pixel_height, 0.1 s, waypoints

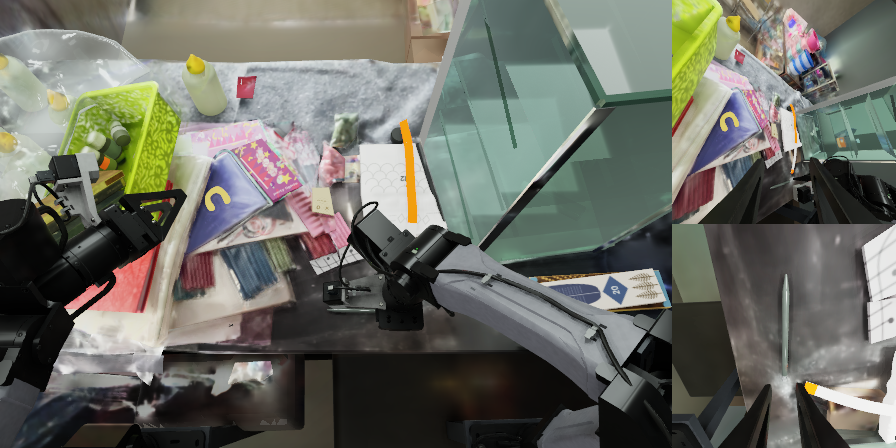R 85 715 150, -8 100 -1, 1 1 100, 27. L -225 518 246, 53 38 76, 62 -78 -5, 49. Camera 762, 0 92 39, 100 1 0

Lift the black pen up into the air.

R385308020501503493501 L169204244500500499499
